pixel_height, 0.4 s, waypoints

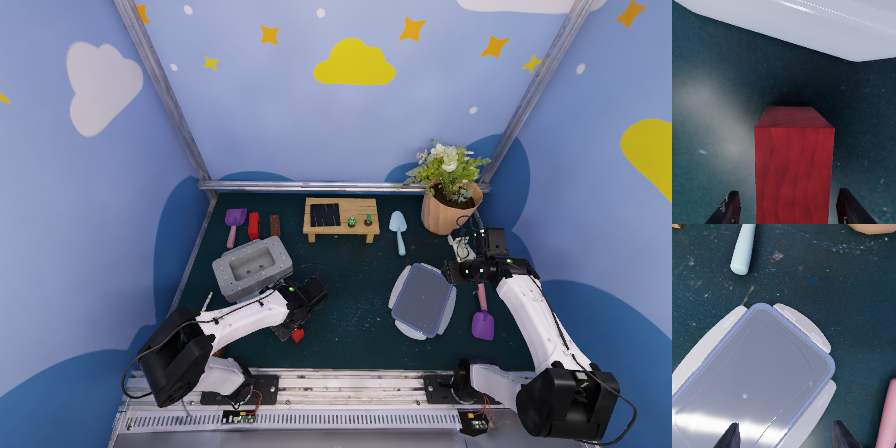R 364 717 410, -8 87 49, 98 -1 18, 48. L -125 835 288, -19 97 18, 69 0 73, 53. Camera 880, 2 78 63, 100 -2 0

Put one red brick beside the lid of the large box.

R452270163500500500499 L289324042500501498485
